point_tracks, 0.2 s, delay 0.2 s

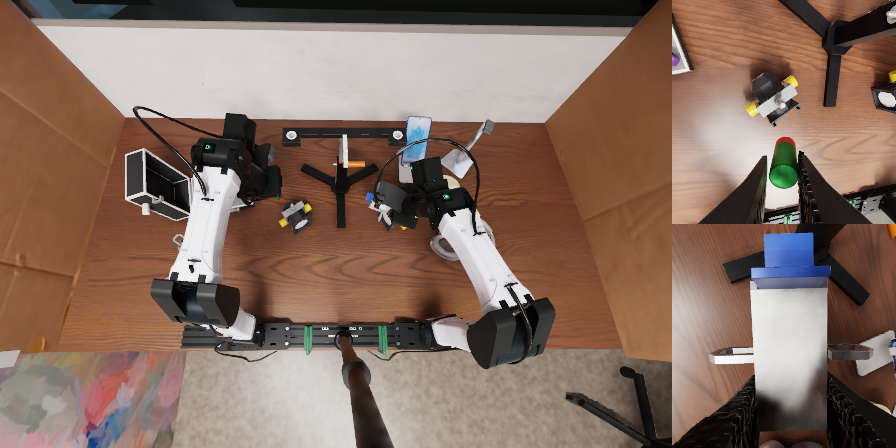R 157 -47 796, -30 -2 95, 35 -93 9, 36. L -156 -81 730, 24 15 96, 97 -10 -23, 17. Camera 902, 2 -33 -94
0: (418.0, 205.3, 0.681)
1: (389.7, 216.5, 0.793)
2: (396.4, 197.6, 0.798)
10: (249.1, 177.5, 0.614)
11: (281.0, 191.1, 0.725)
12: (267.4, 193.0, 0.734)

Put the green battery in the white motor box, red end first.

0: (387.2, 223.0, 0.752)
1: (347.4, 226.2, 0.817)
2: (348.8, 219.7, 0.823)
10: (262.8, 204.1, 0.569)
11: (298.4, 210.8, 0.675)
12: (291.1, 212.2, 0.683)
